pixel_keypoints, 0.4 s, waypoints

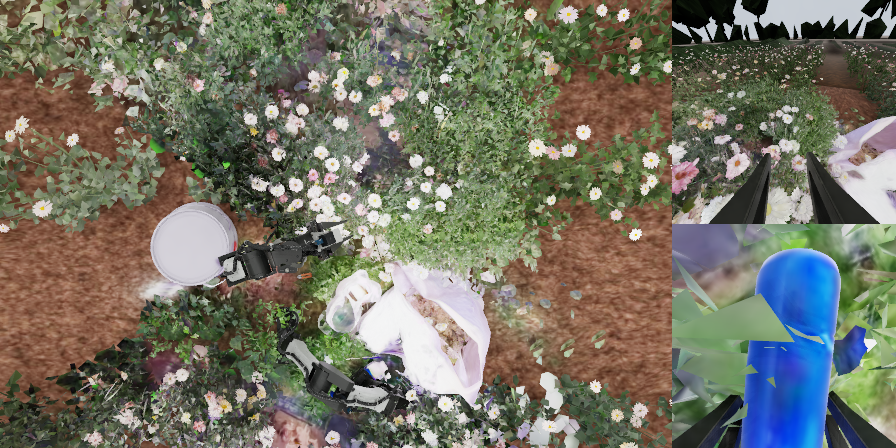R 76 562 1999, -39 10 92, -63 -75 -19, 66. L 25 14 1452, 91 -35 22, 35 94 3, 36. Camera 2015, 2 2 -100

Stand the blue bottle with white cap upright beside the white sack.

R532753472529748476516726478 L467533500514525500506491500
